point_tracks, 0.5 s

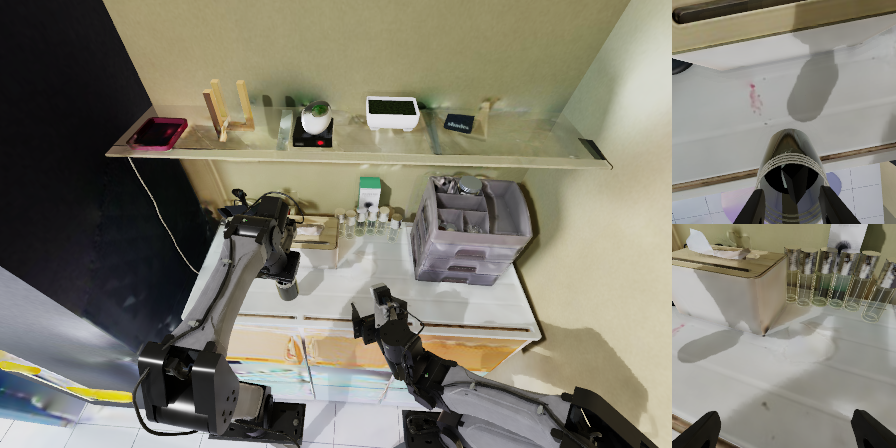R 87 197 742, -28 -48 83, 96 -23 19, 88. L -129 123 732, 8 44 89, 98 15 -16, 38. Camera 774, 1 -66 -75
0: (391.4, 341.5, 0.643)
1: (350.3, 308.6, 0.732)
2: (390.6, 296.6, 0.752)
10: (270.8, 257.0, 0.625)
11: (295.2, 275.7, 0.728)
12: (273.0, 271.7, 0.737)

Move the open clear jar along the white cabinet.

0: (391.5, 341.4, 0.643)
1: (350.4, 308.6, 0.732)
2: (390.5, 296.6, 0.752)
10: (275.7, 263.4, 0.655)
11: (305.1, 281.3, 0.756)
12: (268.4, 275.0, 0.769)
